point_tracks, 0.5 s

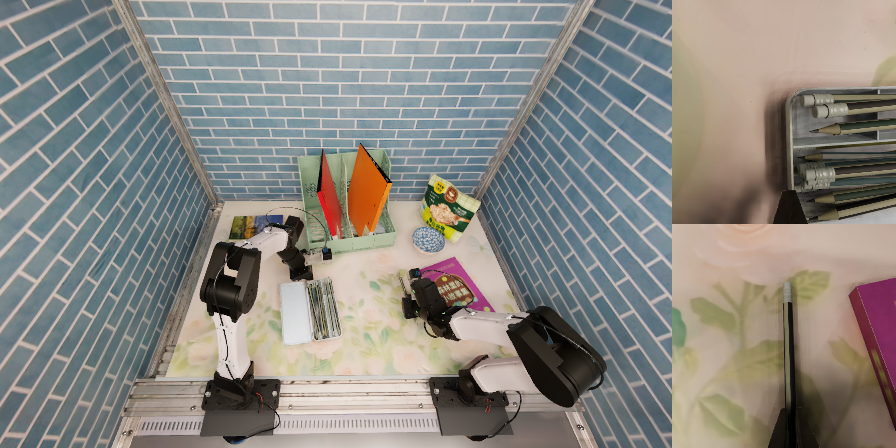R 245 249 924, -13 0 99, 98 -13 13, 5. L -88 183 945, 39 64 66, 18 65 -74, 0. Camera 885, 1 -64 -77
0: (425.1, 309.6, 0.805)
1: (405.4, 299.0, 0.923)
2: (412.6, 297.8, 0.926)
10: (293.1, 257.7, 0.866)
11: (310.7, 279.8, 0.938)
12: (310.0, 275.2, 0.953)

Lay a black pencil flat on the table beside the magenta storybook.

0: (425.1, 309.4, 0.804)
1: (403.6, 298.9, 0.921)
2: (414.4, 297.1, 0.926)
10: (293.6, 260.3, 0.873)
11: (310.1, 282.9, 0.943)
12: (309.5, 278.3, 0.958)
